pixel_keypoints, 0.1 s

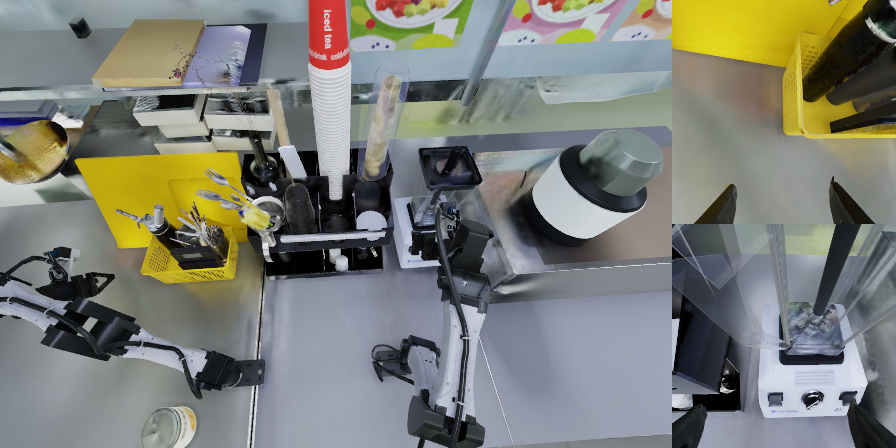R 256 24 756, -2 -40 92, 100 -4 1, 92. L -683 162 822, 22 -14 97, 95 -21 -25, 60. Camera 974, -1 -53 -85

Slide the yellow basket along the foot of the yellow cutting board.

R612547500 L219605499279578498256586500
